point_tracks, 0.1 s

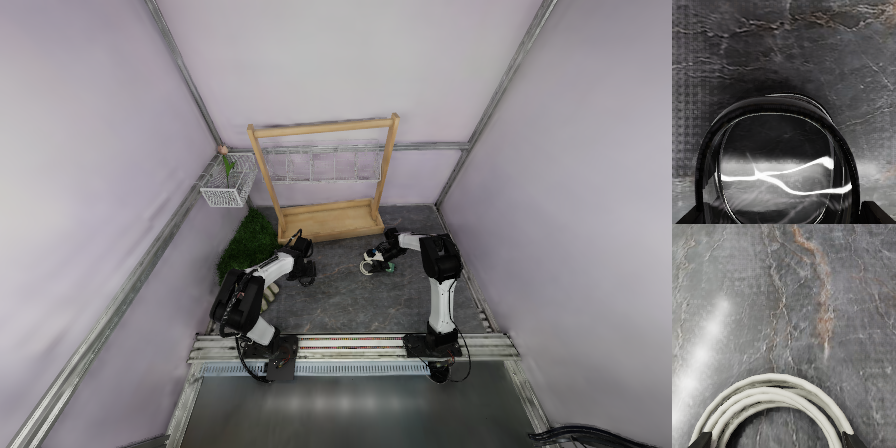R 159 206 952, -76 54 37, -24 -75 62, 61. L -141 231 900, 9 46 88, 99 -16 -2, 71. Camera 884, -1 -63 -78
0: (389.4, 254.2, 0.908)
1: (371.3, 273.6, 0.927)
2: (365.7, 258.9, 0.977)
10: (298.9, 267.1, 0.794)
11: (315.3, 272.5, 0.899)
12: (296.0, 275.5, 0.901)

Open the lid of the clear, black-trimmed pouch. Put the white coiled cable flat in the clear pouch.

0: (389.7, 253.7, 0.906)
1: (371.9, 272.9, 0.929)
2: (366.5, 259.6, 0.975)
10: (303.2, 267.1, 0.794)
11: (318.4, 272.7, 0.898)
12: (300.6, 275.2, 0.901)
